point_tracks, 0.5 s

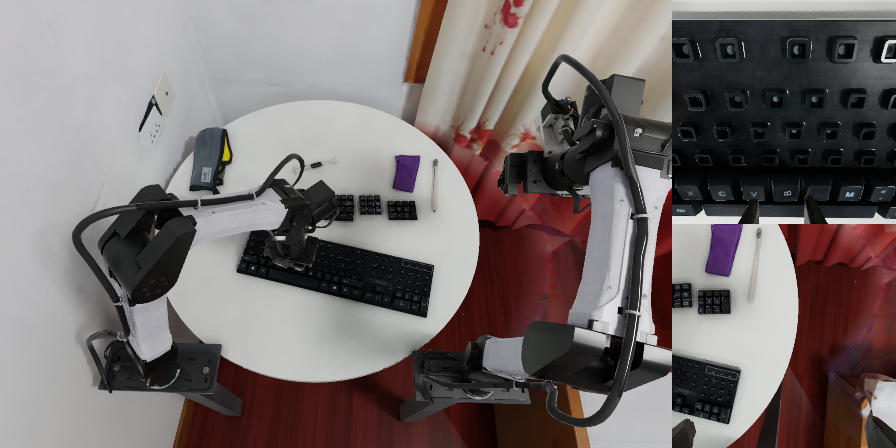R 332 -70 696, -2 7 100, 100 3 2, 92. L -94 90 904, -3 51 86, 97 21 -9, 23. Camera 869, 2 -50 -86
0: (572.4, 168.8, 0.576)
1: (497.8, 181.9, 0.695)
2: (562.5, 184.2, 0.697)
10: (289.9, 238.5, 0.801)
11: (302.8, 266.5, 0.902)
12: (284.3, 262.3, 0.906)

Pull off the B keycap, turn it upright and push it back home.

0: (572.5, 168.8, 0.576)
1: (497.8, 181.8, 0.695)
2: (562.5, 184.1, 0.697)
10: (290.1, 239.5, 0.802)
11: (302.8, 267.2, 0.903)
12: (284.7, 263.2, 0.907)
